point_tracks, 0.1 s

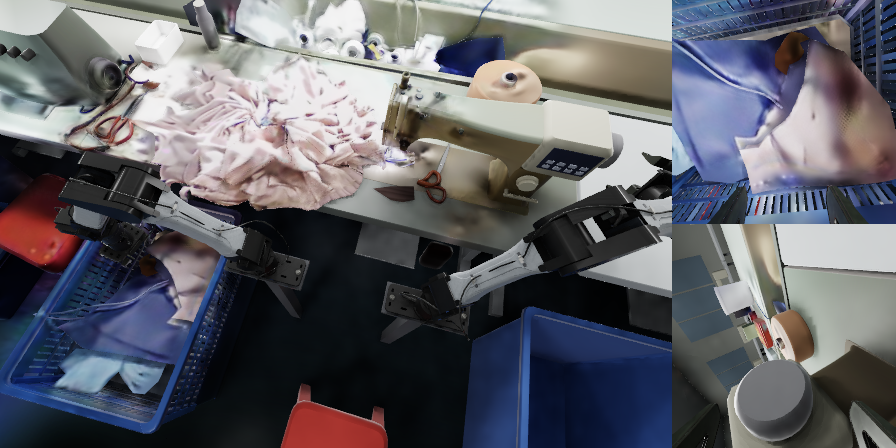R 666 -116 745, 9 -66 75, -29 70 65, 91. L -589 80 956, -18 38 91, 40 -81 42, 54. Camera 833, 0 -42 -91
0: (663.1, 205.8, 0.656)
1: (651.0, 152.7, 0.709)
2: (608.1, 191.9, 0.781)
10: (116.7, 237.2, 0.848)
11: (142.5, 240.8, 0.972)
12: (125.8, 262.4, 0.941)

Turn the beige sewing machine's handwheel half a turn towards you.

0: (677.0, 184.2, 0.618)
1: (652.1, 137.6, 0.692)
2: (619.2, 185.3, 0.750)
10: (116.7, 237.1, 0.848)
11: (142.6, 240.7, 0.972)
12: (125.6, 262.6, 0.940)
